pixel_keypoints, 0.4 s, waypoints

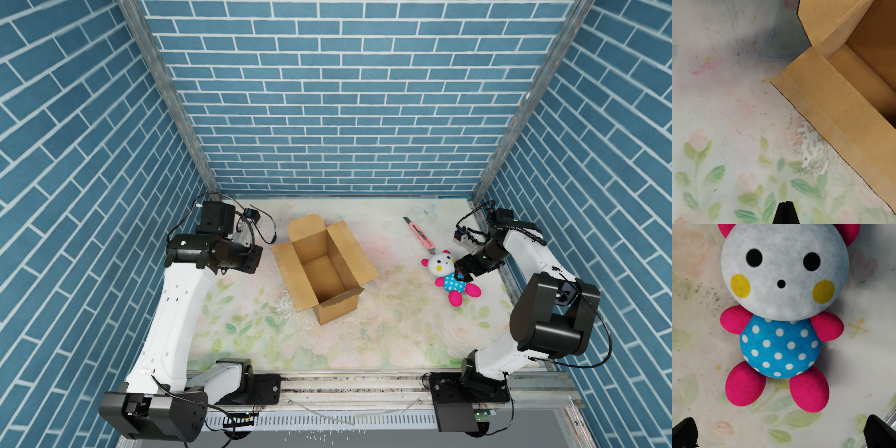R 419 149 860, -7 53 84, 90 -32 28, 94. L -218 87 720, 15 17 97, 96 23 -18, 0. Camera 880, 1 -64 -77

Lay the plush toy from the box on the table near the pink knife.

R655545484620580486647560487 L394545500
